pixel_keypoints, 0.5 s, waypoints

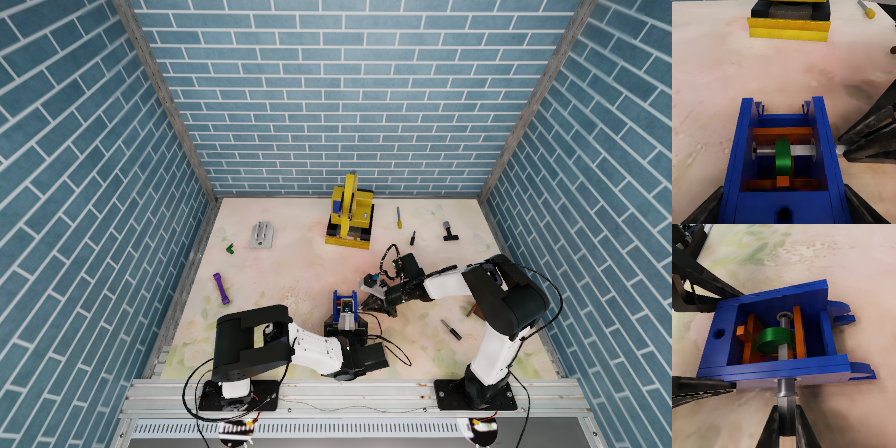R 91 258 880, -83 43 36, 2 -62 79, 12. L 27 282 841, 0 -34 94, 100 1 0, 74. Camera 874, 1 -64 -77

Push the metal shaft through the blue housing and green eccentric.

R561601507526627505527619496 L510687503524645504497643505
